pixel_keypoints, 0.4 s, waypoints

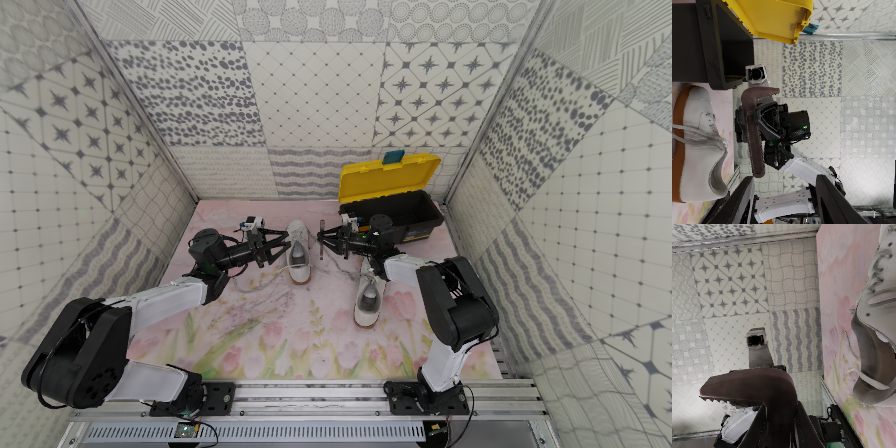R -42 40 728, -97 -14 19, 3 72 69, 18. L -144 46 667, 93 -29 24, 0 -63 -78, 47. Camera 800, 1 -63 -78

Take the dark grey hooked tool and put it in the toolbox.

R544512472504503497505508484 L396553496438522496443545502
